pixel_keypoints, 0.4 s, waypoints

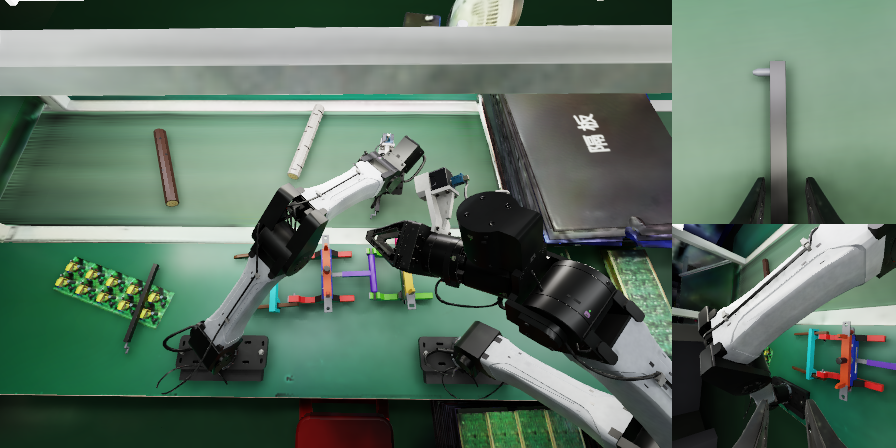R 66 22 477, -72 -19 67, 64 20 74, 28. L 129 -122 867, 10 -13 99, 99 12 -8, 30. Camera 773, -2 -38 -92

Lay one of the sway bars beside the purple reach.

R617552500533518496551525503 L547432503553435503535432503
